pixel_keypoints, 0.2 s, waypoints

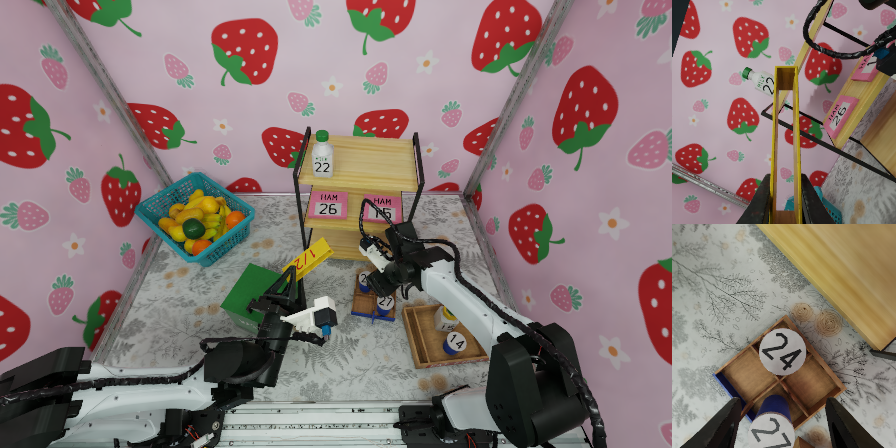R 115 148 763, -30 30 91, 75 -51 41, 60. L -83 99 559, 24 -85 46, 43 52 73, 17. Camera 791, 0 -63 -77

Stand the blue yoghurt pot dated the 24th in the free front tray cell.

R560569511527592507549563511 L438667500462577489457571512
